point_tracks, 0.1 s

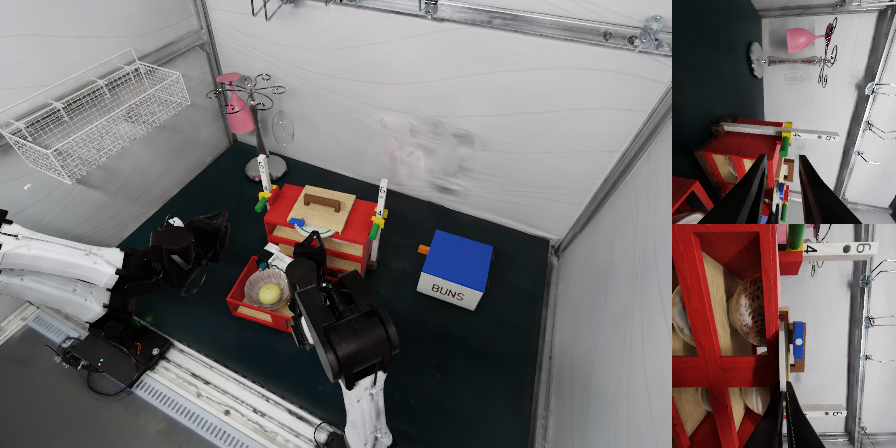R -50 30 860, 9 -73 68, -1 -68 -73, 5. L -265 -9 861, 30 -61 74, 3 -77 -64, 34. Camera 817, 0 -68 -73
0: (307.5, 279.1, 0.778)
1: (315.2, 240.1, 0.869)
2: (314.6, 233.2, 0.850)
10: (193.4, 254.3, 0.772)
11: (221.4, 211.2, 0.843)
12: (225.3, 229.0, 0.878)

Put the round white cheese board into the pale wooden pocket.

0: (307.9, 278.5, 0.783)
1: (315.4, 239.4, 0.872)
2: (314.7, 233.7, 0.858)
10: (193.3, 254.2, 0.772)
11: (221.4, 211.1, 0.843)
12: (225.3, 229.0, 0.878)
